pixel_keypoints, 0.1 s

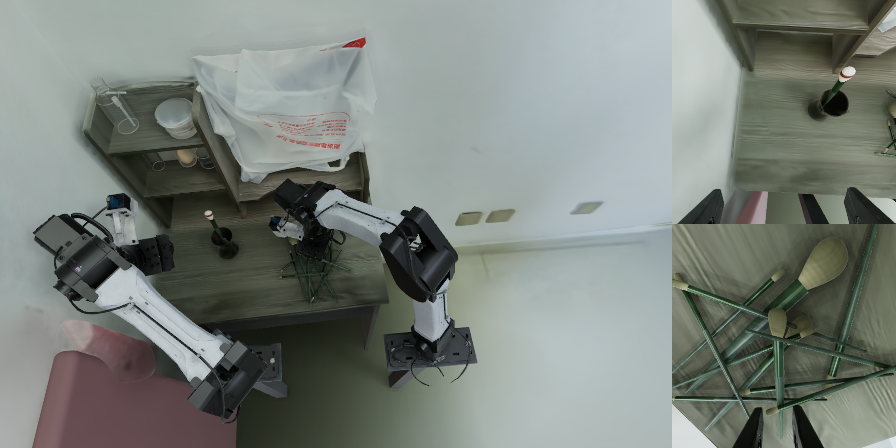R -49 66 973, -5 45 89, 35 -83 44, 21. L -366 53 762, -8 -11 99, 99 -16 6, 77. Camera 965, -2 -47 -88

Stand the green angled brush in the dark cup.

R480512522476552521482531520 L286559500341534500288547500
